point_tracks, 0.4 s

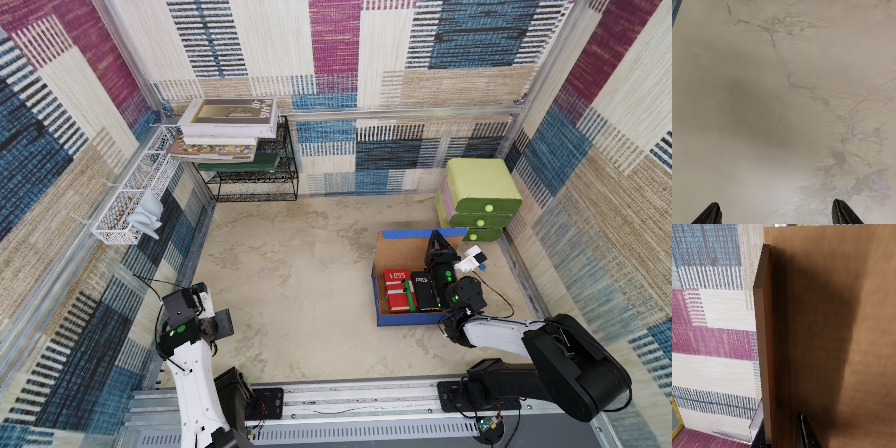R 269 32 774, -6 -91 42, 1 42 91, 16. L -330 279 787, -13 23 97, 94 -27 19, 61. Camera 883, -3 -63 -78
0: (444.8, 279.7, 0.724)
1: (437.4, 233.3, 0.758)
2: (433.4, 238.4, 0.791)
10: (202.1, 331.0, 0.671)
11: (231.2, 320.3, 0.794)
12: (201.2, 330.3, 0.779)

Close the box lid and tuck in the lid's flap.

0: (448.8, 287.2, 0.707)
1: (440.5, 240.1, 0.748)
2: (436.4, 245.8, 0.780)
10: (202.1, 331.1, 0.671)
11: (231.1, 320.4, 0.794)
12: (201.3, 330.3, 0.779)
